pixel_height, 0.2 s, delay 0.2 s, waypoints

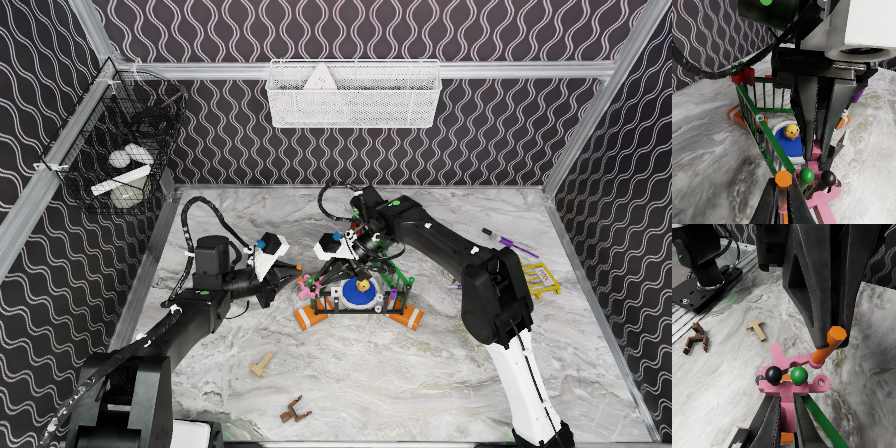R -31 741 452, -79 49 -37, -42 0 91, 10. L -91 719 456, 83 34 44, 49 -7 -87, 9. Camera 891, -1 78 63, 100 1 0

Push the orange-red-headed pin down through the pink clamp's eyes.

R324279152500500499490 L299260205512505496491
